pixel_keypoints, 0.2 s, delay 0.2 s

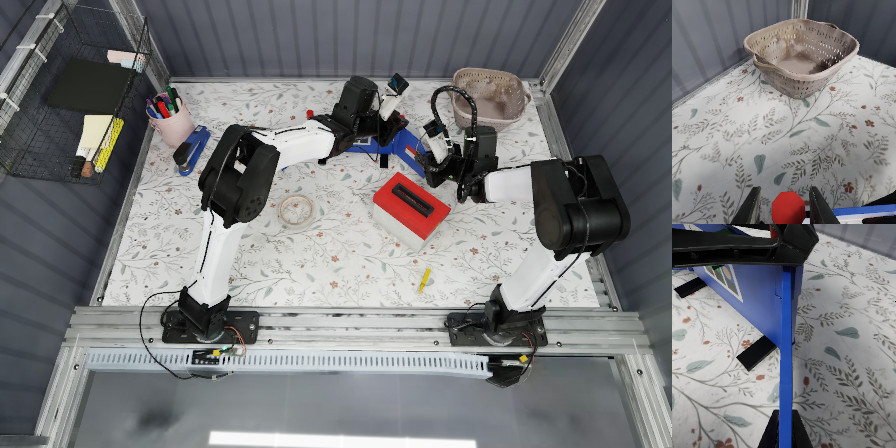R 208 -162 961, -54 -34 77, 78 -56 29, 4. L 154 -251 932, 74 -25 62, 58 72 -39, 28. Camera 840, -1 -47 -88

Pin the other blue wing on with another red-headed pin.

R620419500581405501586400499 L530335463571338468559322466
